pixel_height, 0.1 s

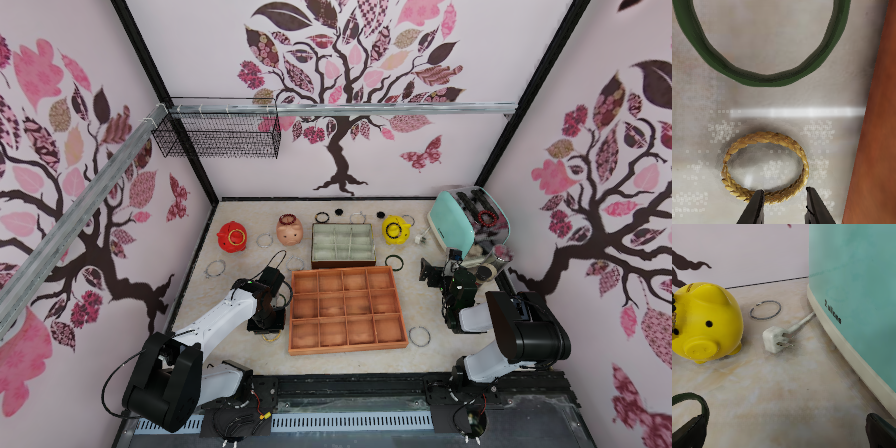R 350 802 493, -3 29 96, 99 12 -1, 95. L -190 849 283, 6 100 -1, 100 -6 3, 26. Camera 883, 0 77 64, 100 0 0

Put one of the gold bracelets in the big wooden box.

R437263082 L276329027500497498499
